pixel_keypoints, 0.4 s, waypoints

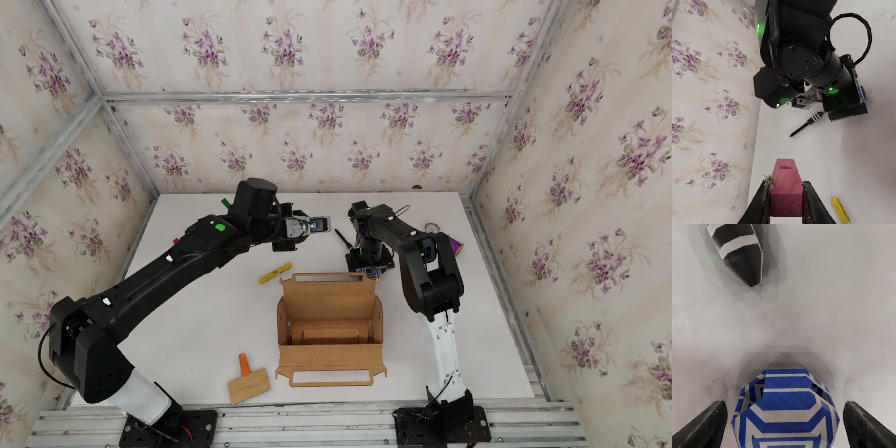R 96 145 1001, 2 65 76, 98 -16 12, 82. L -63 3 785, 62 -6 78, 9 100 0, 22. Camera 885, 1 -65 -76

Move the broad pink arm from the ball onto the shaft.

R536517454522559461544552458 L433508500474508500472496500
